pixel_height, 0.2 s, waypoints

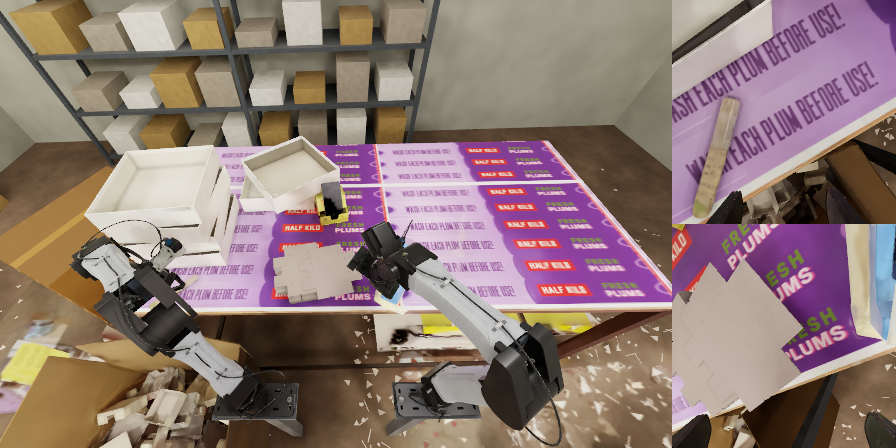R 73 686 398, -24 88 40, 77 43 -47, 92. L -480 715 401, 23 91 35, 87 -3 -49, 51. Camera 860, -2 76 65, 100 2 0

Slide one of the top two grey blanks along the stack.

R358280143495513509500 L168281127507514502499
